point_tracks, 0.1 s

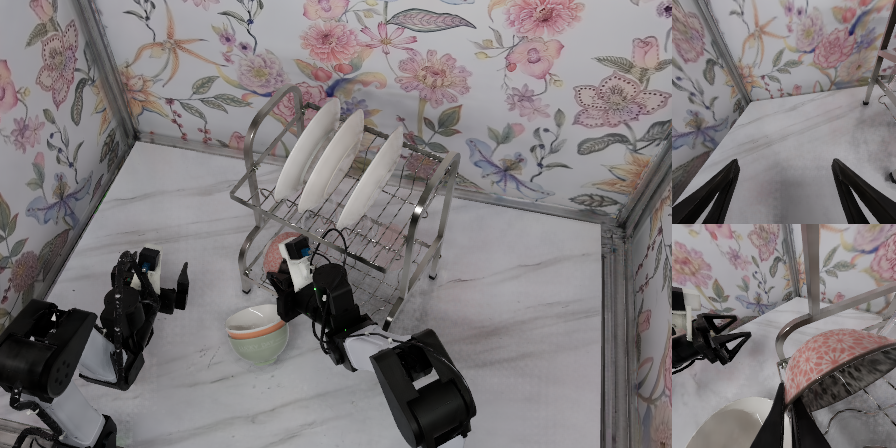R -115 98 1263, -70 -36 61, 71 -38 59, 5. L -338 76 1302, 11 -69 71, 97 22 7, 94. Camera 1204, 0 -59 -80
0: (318.3, 304.5, 1.190)
1: (268.7, 279.4, 1.256)
2: (279.2, 273.5, 1.271)
10: (140.2, 312.9, 1.216)
11: (189.0, 270.0, 1.306)
12: (130.4, 257.3, 1.298)

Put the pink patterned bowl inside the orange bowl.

0: (317.5, 301.5, 1.184)
1: (268.8, 274.7, 1.250)
2: (277.1, 270.0, 1.262)
10: (140.2, 312.8, 1.216)
11: (189.1, 269.9, 1.306)
12: (130.4, 257.3, 1.298)
